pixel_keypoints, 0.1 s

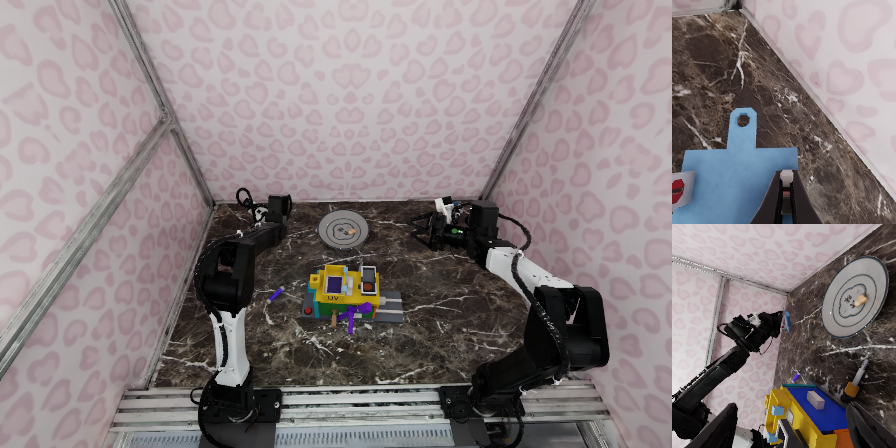R 223 13 839, -86 -16 49, 37 48 80, 73. L -234 -20 1035, -33 -18 92, 59 -81 6, 8. Camera 874, 0 -66 -75

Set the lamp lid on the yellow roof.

R597495550556465522555499523 L456492455455468453454474460
